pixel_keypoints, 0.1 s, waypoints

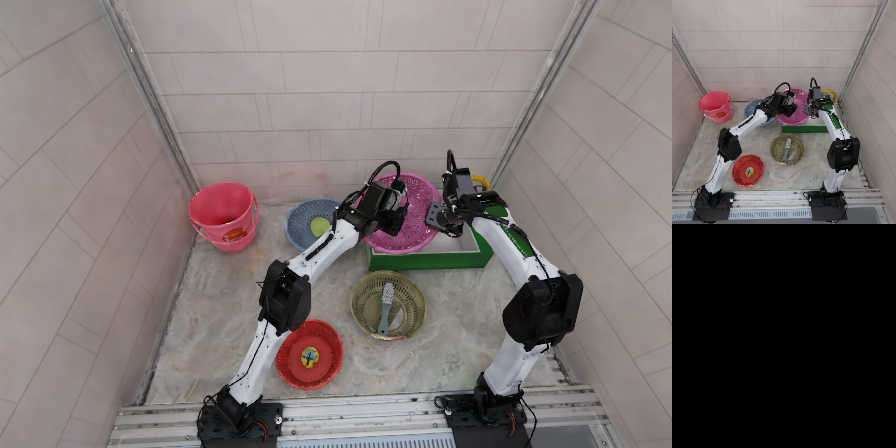R 288 -1 908, -11 17 98, -93 -37 -4, 12. L 189 -16 930, 62 -3 78, -72 -40 56, 26. Camera 909, 1 -65 -76

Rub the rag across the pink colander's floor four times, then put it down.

R615488502599501501593498502 L530495448549493447555497462
